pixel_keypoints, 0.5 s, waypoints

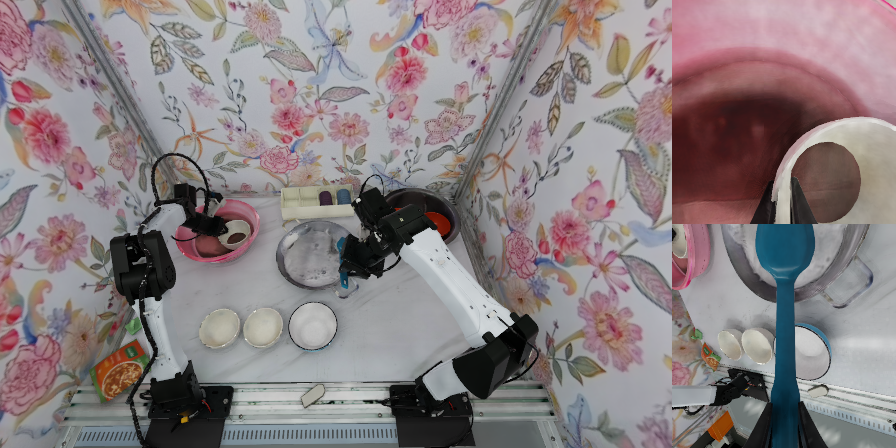R 24 111 704, -48 48 74, 85 47 24, 19. L -402 22 1036, 31 25 92, 93 12 -35, 10. Camera 872, 0 -64 -77

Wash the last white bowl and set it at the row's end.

R538537500506566503513571497 L351469426381484436376483433
